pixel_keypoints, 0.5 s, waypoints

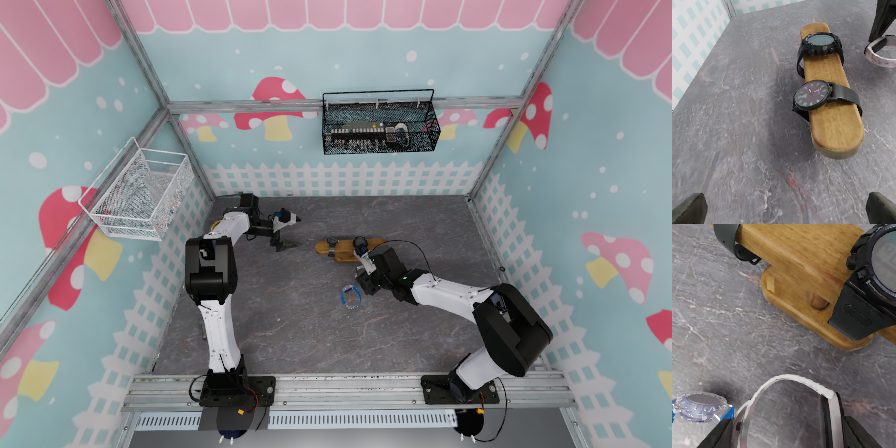R 97 166 914, -38 5 92, 77 -53 35, 64. L -132 28 957, 90 13 41, 7 89 -44, 92. Camera 888, 0 -62 -78

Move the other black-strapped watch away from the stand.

R517617367497605404520595383 L428505500463536498462489502
